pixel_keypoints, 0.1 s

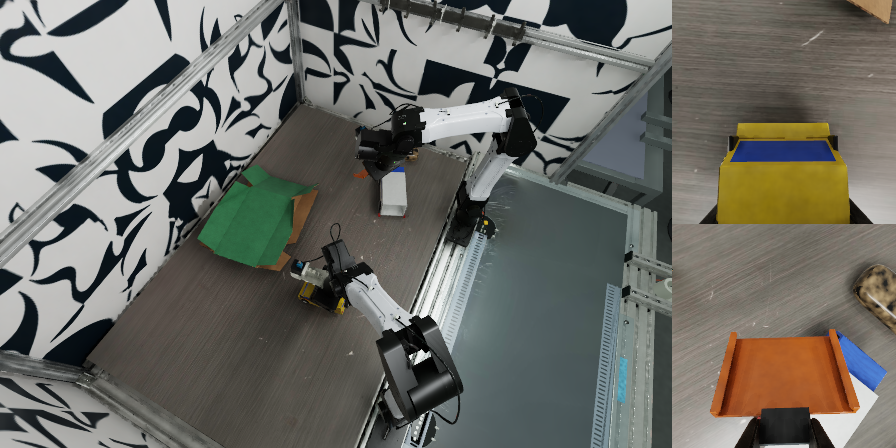R 118 -162 993, -14 9 99, 81 -56 16, 29. L -48 183 916, -45 31 84, 37 -79 49, 58. Camera 944, 0 -50 -87

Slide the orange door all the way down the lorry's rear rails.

R555381497540412498550404496 L511583505499573504487602517
